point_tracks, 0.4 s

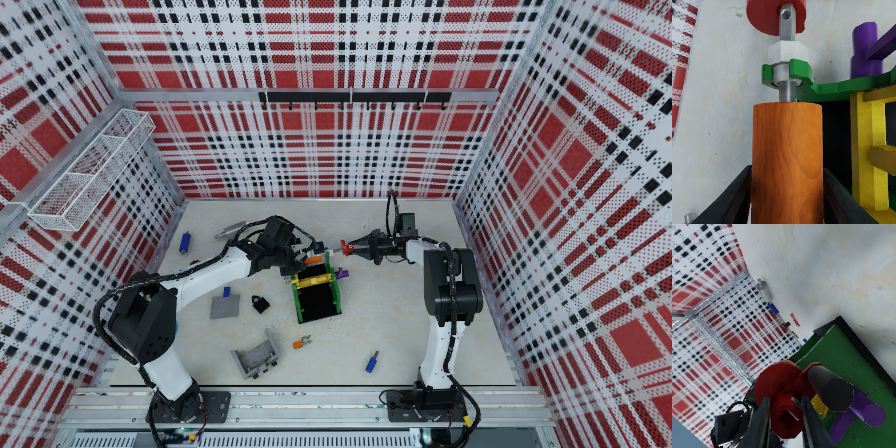R 55 75 939, -93 5 36, 14 96 24, 22. L -102 104 904, 42 14 90, 22 94 -25, 48. Camera 879, 0 -65 -76
0: (390.2, 246.5, 0.896)
1: (352.3, 241.2, 0.934)
2: (354.0, 253.4, 0.944)
10: (280.4, 256.0, 0.796)
11: (305.3, 268.1, 0.896)
12: (301.1, 246.9, 0.912)

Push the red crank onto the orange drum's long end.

0: (388.7, 245.5, 0.891)
1: (351.2, 244.0, 0.933)
2: (352.1, 250.0, 0.937)
10: (280.5, 255.9, 0.796)
11: (304.0, 260.9, 0.901)
12: (302.6, 253.8, 0.907)
